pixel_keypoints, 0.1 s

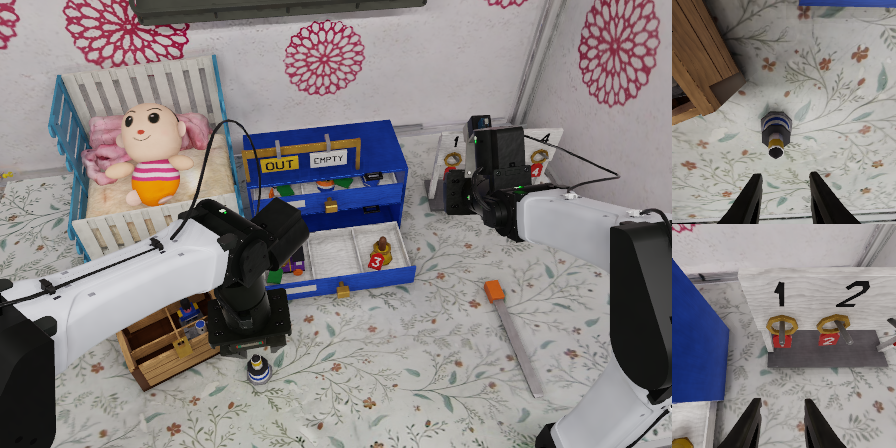R 213 -64 869, -4 -20 98, 100 -4 3, 33. L -108 172 726, 3 65 76, 98 -15 9, 37. Camera 745, 0 -66 -76

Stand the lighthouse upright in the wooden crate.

R650459500610444500643442500 L408616508443679507400689507
